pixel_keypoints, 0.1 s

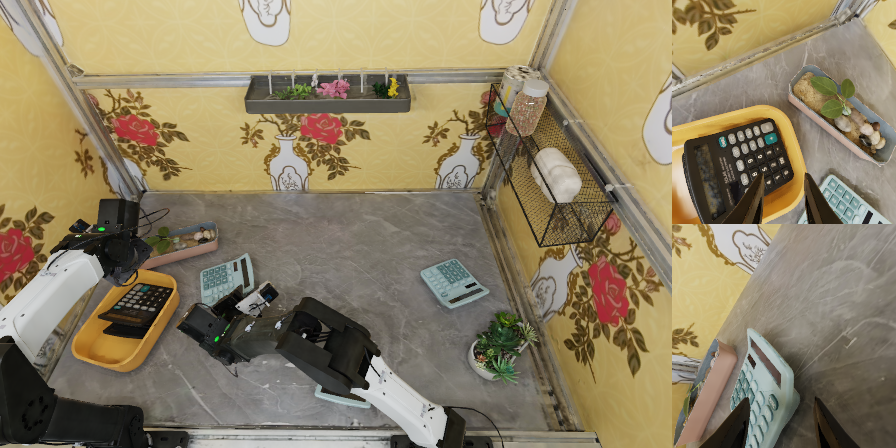R -226 179 925, 3 -40 92, 60 74 30, 47. L -472 86 841, -40 18 90, 53 -75 39, 30. Camera 859, -3 -67 -75

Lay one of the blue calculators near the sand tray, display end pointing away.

R400653521405595520421619517 L287549500302542502284572498
